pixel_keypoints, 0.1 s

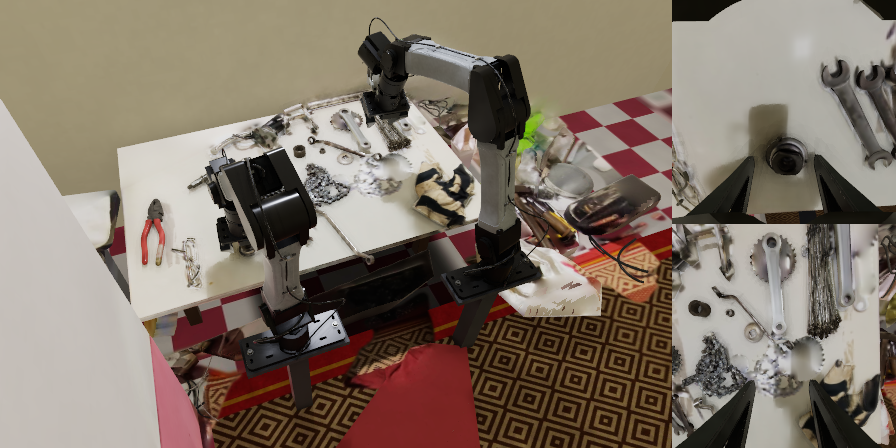R 110 -258 1169, -9 36 93, 96 -20 17, 56. L -205 49 1069, -5 51 86, 96 -20 18, 64. Camera 856, 0 -66 -75

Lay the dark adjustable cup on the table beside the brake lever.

R553304500530352501556344499 L406492504432528503392540502
